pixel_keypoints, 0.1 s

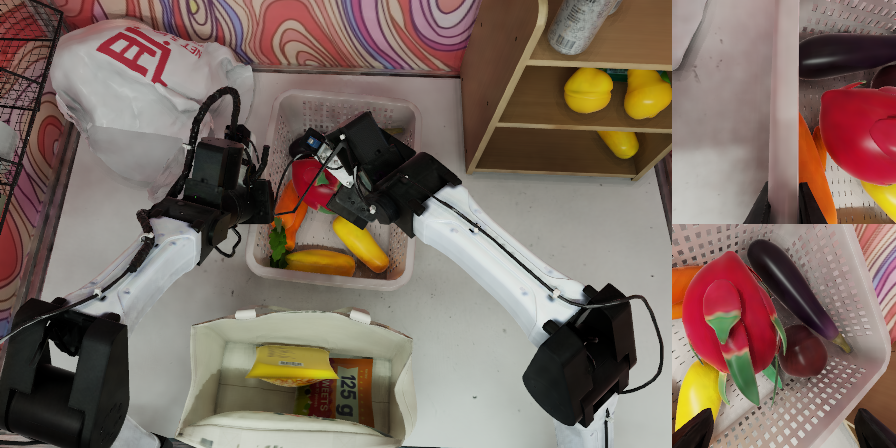R 45 -76 847, -9 -20 97, 55 -83 -12, 87. L -121 -48 903, 29 -19 94, 96 0 -29, 15. Camera 905, 1 -39 -92

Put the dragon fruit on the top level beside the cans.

R532448507500483504541395510 L393474500435457501419457499
